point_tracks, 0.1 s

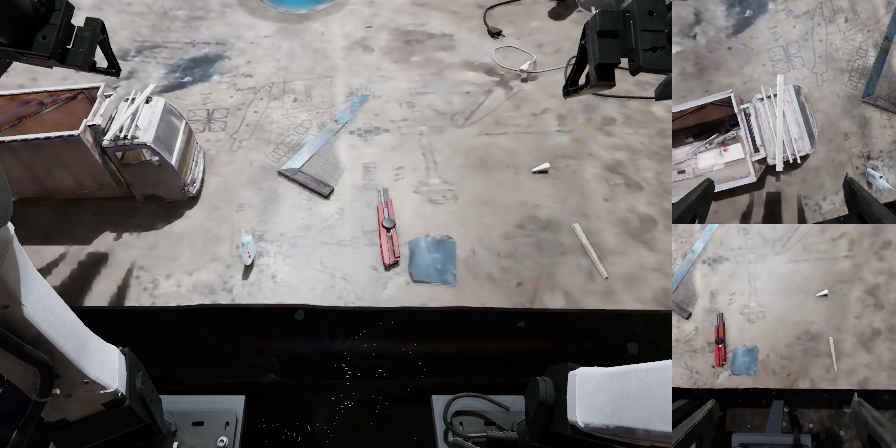R 284 -136 406, -2 15 99, 100 2 2, 92. L -327 -203 515, 12 13 98, 97 19 -14, 91. Camera 557, 0 -59 -81
0: (739.8, 6.6, 0.288)
1: (564.3, 86.7, 0.406)
2: (674.7, 89.7, 0.407)
10: (-13.1, 0.0, 0.397)
11: (117.4, 69.6, 0.507)
12: (40.2, 58.2, 0.523)

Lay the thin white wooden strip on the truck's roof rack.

done
